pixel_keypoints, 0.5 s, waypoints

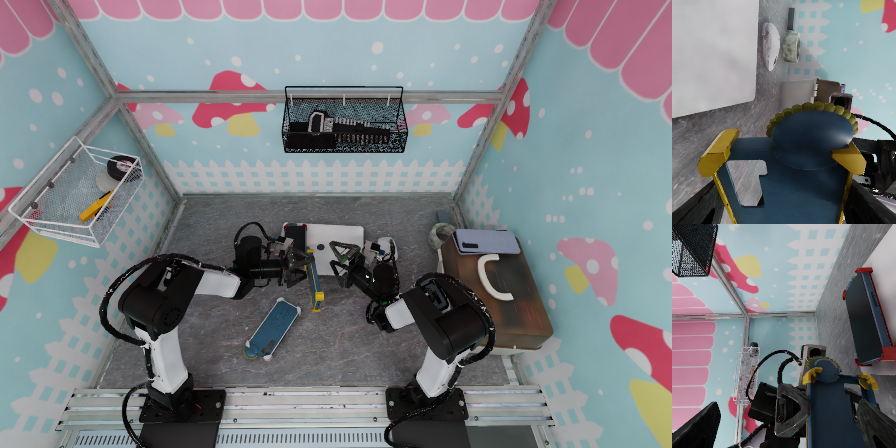R -7 88 857, -72 -54 43, -1 63 78, 99. L -83 130 899, 95 0 30, 22 -67 -71, 80. Camera 896, 1 -63 -78

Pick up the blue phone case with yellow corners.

R529584501498527496498562504 L434547488474523463476551465
